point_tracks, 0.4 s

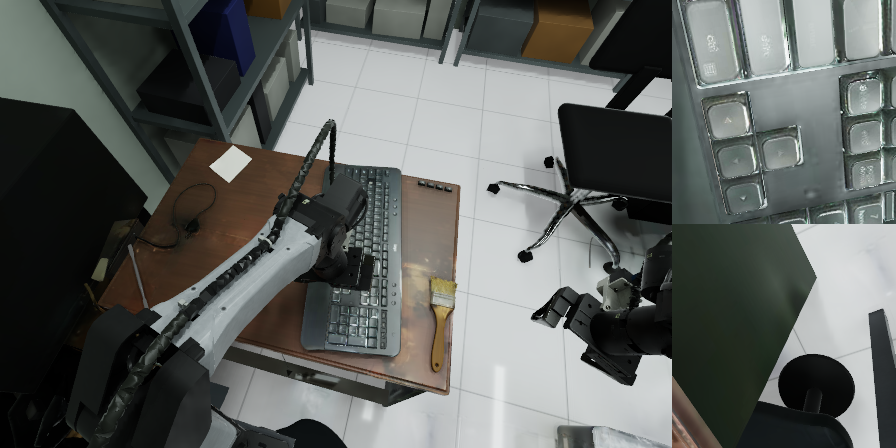R 365 181 555, -12 35 93, 75 64 -14, 93. L 8 103 641, 20 45 87, 96 8 -26, 93. Camera 705, 0 -50 -87
0: (630.8, 331.7, 0.444)
1: (533.2, 312.7, 0.563)
2: (592.8, 361.0, 0.547)
10: (325.9, 255.8, 0.536)
11: (370.4, 283.3, 0.626)
12: (311.7, 275.8, 0.656)

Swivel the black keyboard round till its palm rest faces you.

0: (630.9, 331.9, 0.444)
1: (533.2, 312.7, 0.563)
2: (592.7, 360.9, 0.547)
10: (363.4, 228.2, 0.559)
11: (389.2, 242.8, 0.673)
12: (332.6, 234.6, 0.680)
